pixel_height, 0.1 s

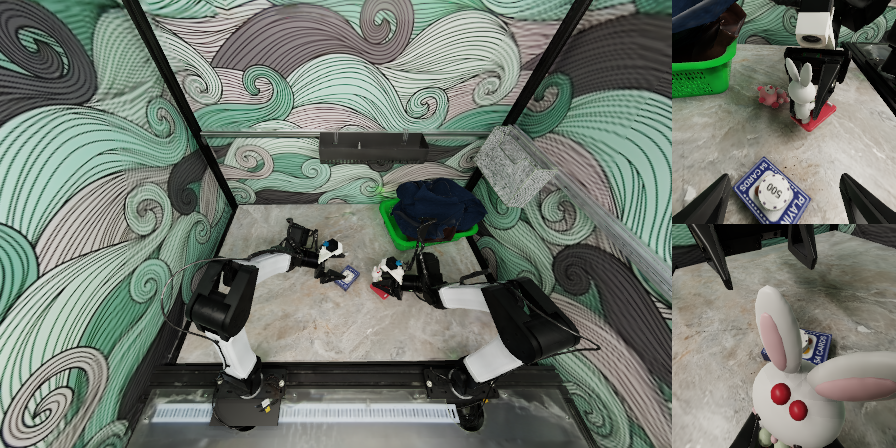R 146 720 349, -88 39 26, 33 11 94, 31. L 21 675 381, 93 37 -1, 0 -4 -100, 78. Camera 799, 0 76 65, 100 0 0

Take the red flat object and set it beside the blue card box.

R369274103514488505469 L343264145503513485500
